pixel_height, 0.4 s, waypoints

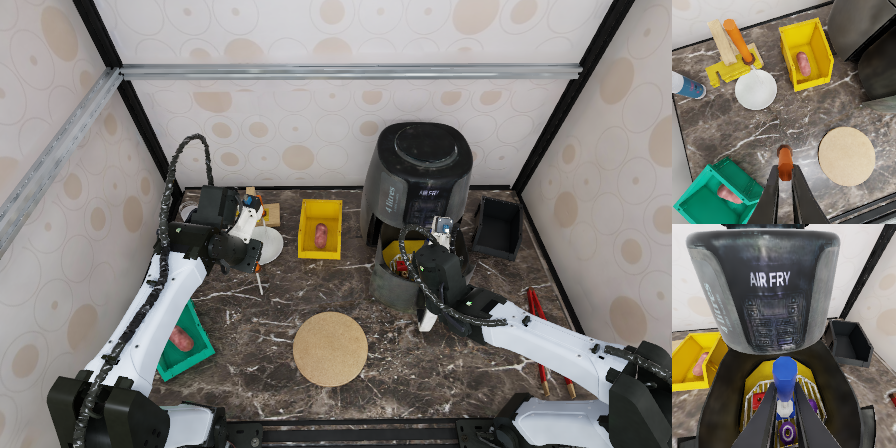R 219 667 478, 12 35 93, 99 0 -13, 18. L -180 650 441, 16 85 50, 95 1 -32, 14. Camera 884, 0 78 63, 100 -1 0

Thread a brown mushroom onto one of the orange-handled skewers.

R426248216499460499483 L251254234501500500486
